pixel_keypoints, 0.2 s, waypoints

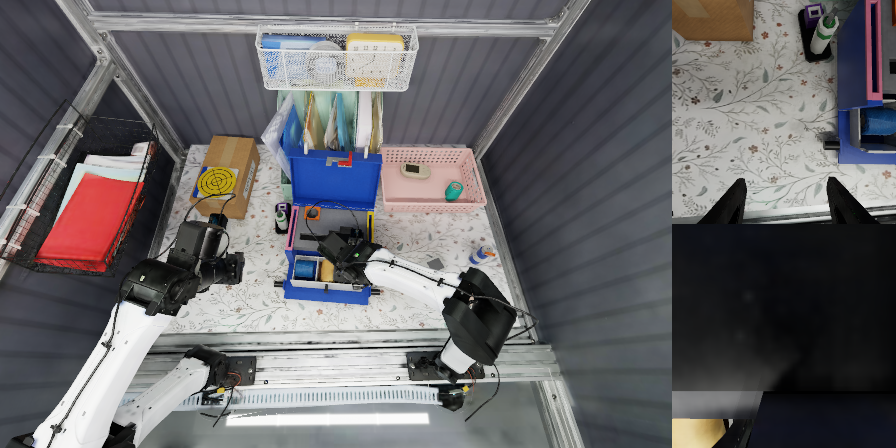R 43 142 831, -1 22 98, 99 11 -1, 36. L -257 91 676, 1 -3 100, 100 6 -1, 59. Camera 850, 1 -46 -89

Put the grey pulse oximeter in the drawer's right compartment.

R518569502507572501523574501 L371571500410558500379555500
